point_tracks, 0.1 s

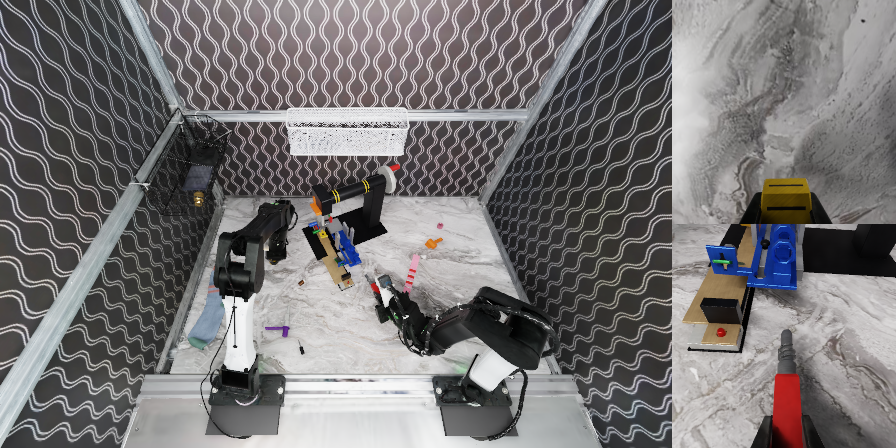R 140 227 916, -37 -32 87, 89 -38 24, 16. L -222 125 1000, -25 63 73, -16 -77 61, 24. Camera 900, 0 -63 -78
0: (399.5, 315.4, 0.811)
1: (374.0, 295.7, 0.912)
2: (383.3, 290.8, 0.920)
10: (277.3, 238.8, 0.912)
11: (273.8, 253.7, 1.013)
12: (274.2, 264.1, 0.986)

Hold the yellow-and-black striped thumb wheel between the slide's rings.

0: (395.4, 308.4, 0.812)
1: (371.2, 285.6, 0.907)
2: (376.4, 283.1, 0.913)
10: (277.4, 239.4, 0.914)
11: (274.0, 257.2, 1.007)
12: (274.1, 261.9, 0.995)
